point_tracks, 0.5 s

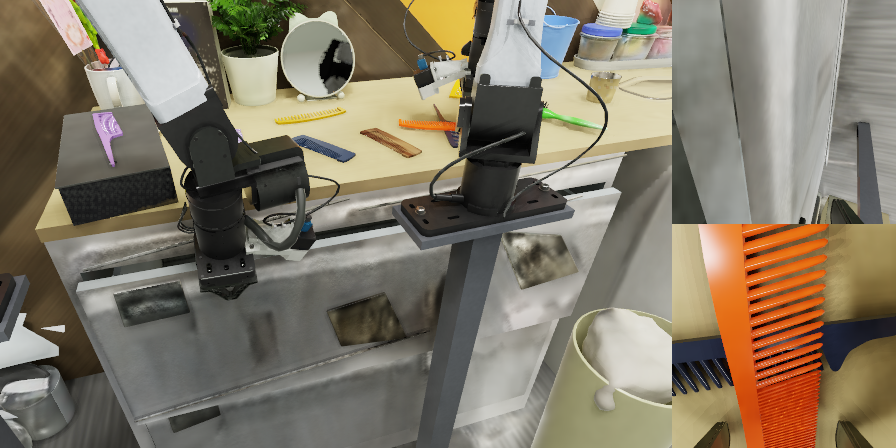R 244 -177 771, 1 83 56, 18 -55 81, 56. L -147 73 605, -11 61 79, 26 78 -57, 52. Camera 302, -1 -83 -56
0: (488.7, 50.4, 0.704)
1: (477.6, 130.7, 0.740)
2: (474.0, 114.8, 0.802)
10: (219.9, 224.0, 0.511)
11: (232.1, 300.4, 0.585)
12: (225.7, 255.5, 0.626)

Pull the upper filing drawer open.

0: (486.1, 55.7, 0.708)
1: (475.3, 135.5, 0.742)
2: (471.8, 119.9, 0.805)
10: (226.1, 261.5, 0.456)
11: (239.6, 341.2, 0.529)
12: (231.5, 289.7, 0.570)
